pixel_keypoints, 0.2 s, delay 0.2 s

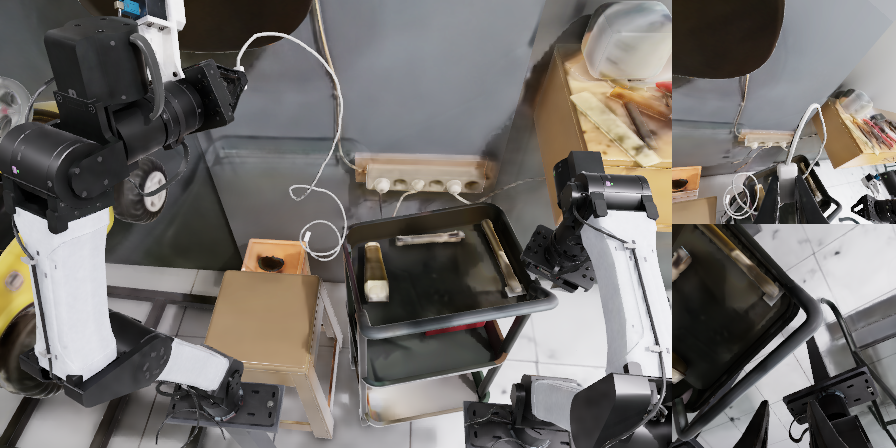R 340 89 768, 8 49 87, 82 46 -33, 30. L -124 -175 577, 47 -51 72, 83 -4 -56, 13. Camera 887, -6 -61 -79

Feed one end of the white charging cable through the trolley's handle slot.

R734532500694571499721592501 L356329473444272455433279450
